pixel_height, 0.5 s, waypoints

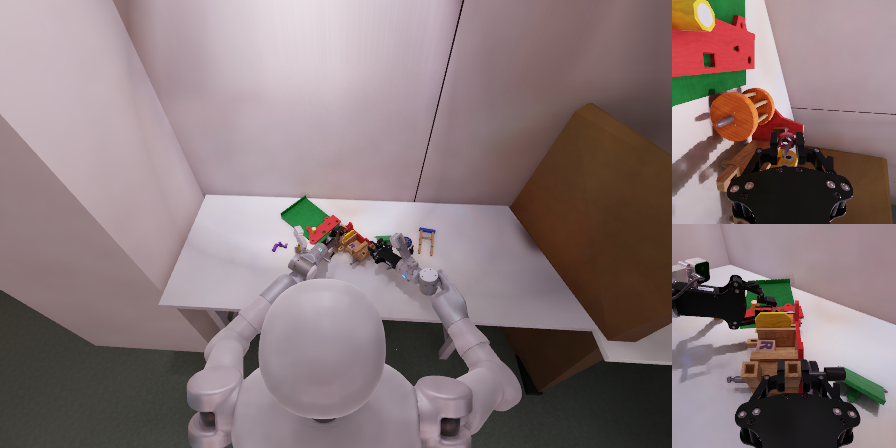R 129 1030 721, -66 22 72, 74 1 67, 18. L 6 1025 795, 51 28 81, 21 -96 20, 20. Camera 1109, -1 78 63, 100 1 0

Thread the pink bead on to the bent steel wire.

R373247080500500500486 L341231085500500500515
